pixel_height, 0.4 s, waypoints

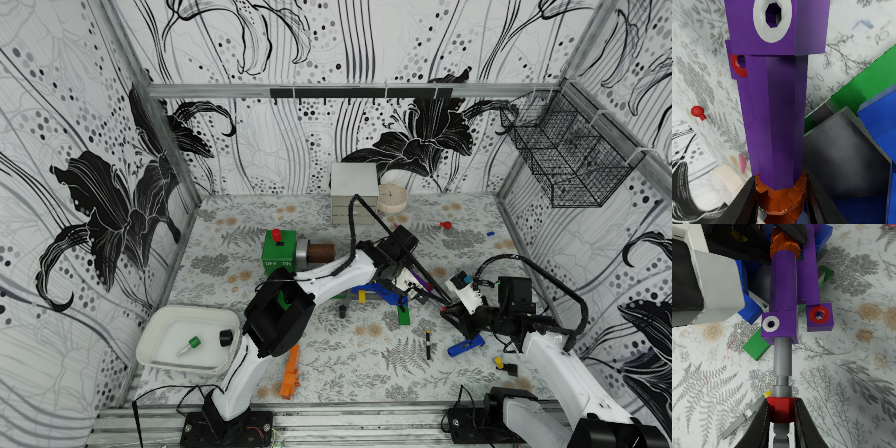R 287 786 362, -55 69 46, 75 18 63, 19. L 181 787 484, 42 83 38, -65 56 -52, 31. Camera 884, 0 77 64, 100 0 0

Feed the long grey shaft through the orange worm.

R445310098502501500485 L400272099500500500485
